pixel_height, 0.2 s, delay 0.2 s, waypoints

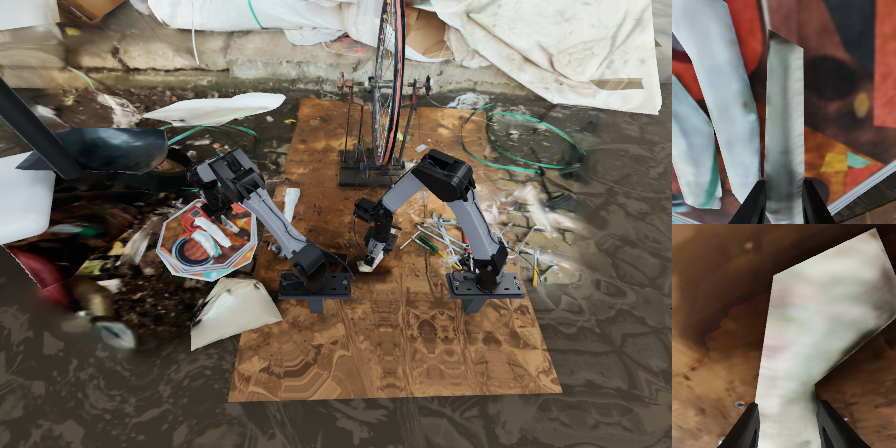R 155 1028 697, 1 100 1, -90 1 44, 41. L -421 1002 824, -1 100 3, 71 -1 70, 27. Camera 1057, 0 78 62, 100 0 0

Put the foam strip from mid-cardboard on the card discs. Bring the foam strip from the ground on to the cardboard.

R377253021500496502495 L226225028496497498496
